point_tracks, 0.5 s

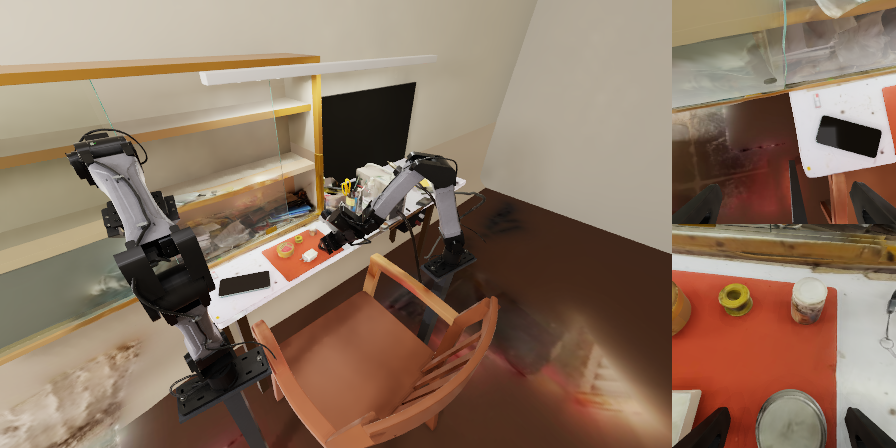R -32 67 1040, -57 23 79, 66 -44 61, 82. L -447 7 646, -25 48 84, 86 -30 42, 90. Camera 689, 0 -81 -58
0: (346.5, 235.0, 0.946)
1: (318.8, 247.6, 1.009)
2: (336.5, 235.0, 1.071)
10: (131.7, 199.5, 0.544)
11: (176.6, 220.4, 0.669)
12: (124.6, 234.0, 0.623)

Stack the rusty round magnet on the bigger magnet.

0: (349.0, 229.9, 0.933)
1: (319.3, 242.2, 0.991)
2: (337.8, 230.0, 1.058)
10: (131.6, 199.5, 0.544)
11: (176.8, 220.3, 0.669)
12: (124.4, 234.1, 0.623)
